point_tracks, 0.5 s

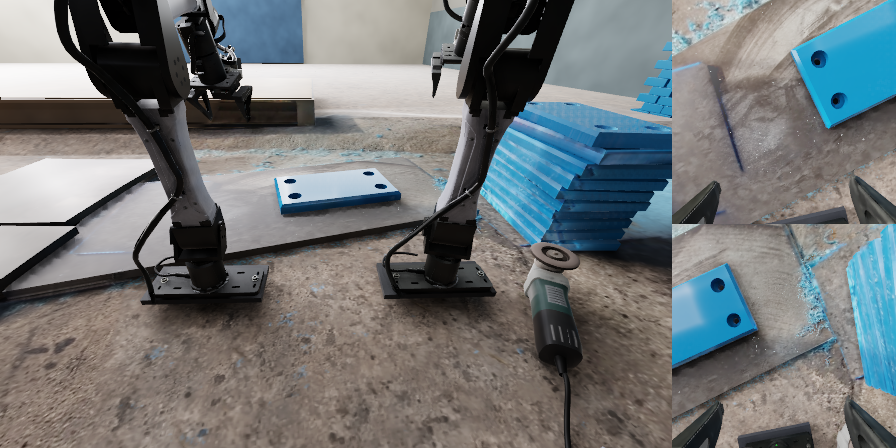R 274 -305 648, 6 53 85, 99 10 -13, 85. L -260 -262 676, 5 58 81, 98 10 -14, 92. Camera 419, 1 -84 -54
0: (473.3, 34.9, 0.546)
1: (431.3, 91.2, 0.655)
2: (478.9, 92.8, 0.641)
10: (206.8, 63.0, 0.578)
11: (250.0, 116.4, 0.668)
12: (206.7, 114.1, 0.684)

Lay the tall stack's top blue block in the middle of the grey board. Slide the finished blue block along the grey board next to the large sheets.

0: (502.0, 15.0, 0.533)
1: (475.7, 72.3, 0.654)
2: (521.1, 73.6, 0.600)
10: (252.4, 91.8, 0.676)
11: (278.2, 143.6, 0.731)
12: (251.4, 133.3, 0.786)
